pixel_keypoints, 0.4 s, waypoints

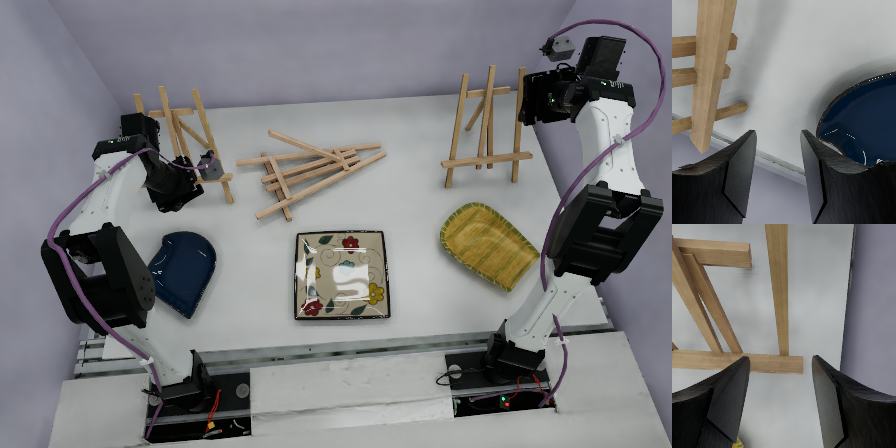R 439 -250 887, -6 -34 94, 98 -17 -1, 50. L -369 -57 915, 11 18 98, 43 88 -21, 37. Camera 884, -1 -47 -88

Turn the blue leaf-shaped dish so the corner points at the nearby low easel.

R728339500680336500713328500 L328443537345507500350481520
